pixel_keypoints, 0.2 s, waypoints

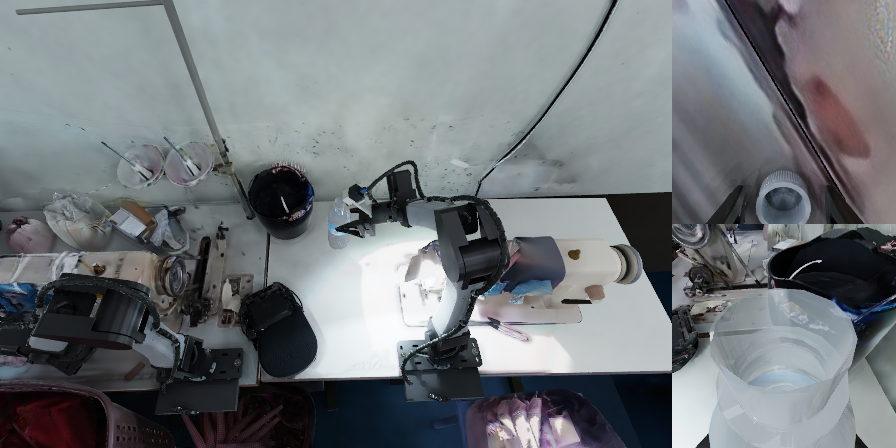R 13 -12 963, -94 14 32, 6 -83 55, 59. L -610 310 881, -30 37 88, 48 -74 47, 52. Camera 924, 0 -54 -84

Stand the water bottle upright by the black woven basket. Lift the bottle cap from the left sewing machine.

R548484503504510506505478499 L238684501264673498245706505
